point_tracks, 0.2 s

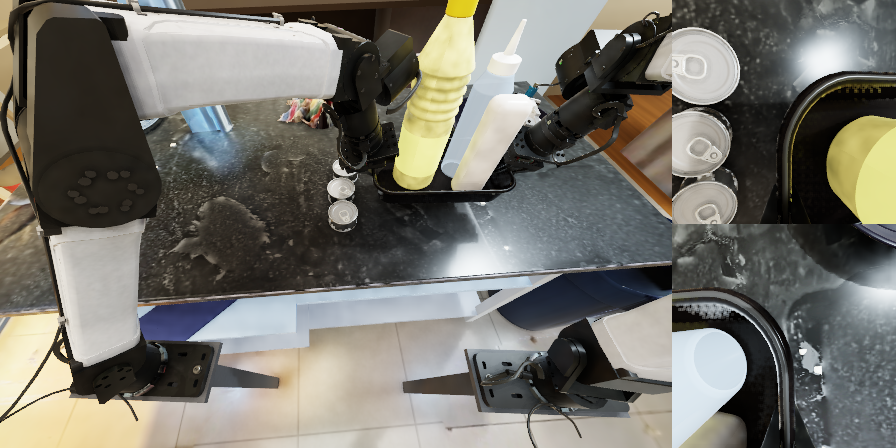R 324 -110 500, -21 31 93, 97 14 17, 6. L 77 -110 503, 28 30 91, 96 -17 -24, 6. Camera 459, -1 -56 -83
0: (557.7, 130.4, 0.389)
1: (490.5, 168.7, 0.498)
2: (501.4, 170.9, 0.502)
10: (362.9, 132.0, 0.394)
11: (380.0, 168.4, 0.500)
12: (367.4, 171.3, 0.506)

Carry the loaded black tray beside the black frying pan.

0: (563.5, 136.2, 0.408)
1: (496.1, 170.3, 0.516)
2: (503.8, 172.0, 0.521)
10: (378.8, 139.1, 0.407)
11: (388.3, 171.4, 0.517)
12: (378.7, 173.5, 0.521)
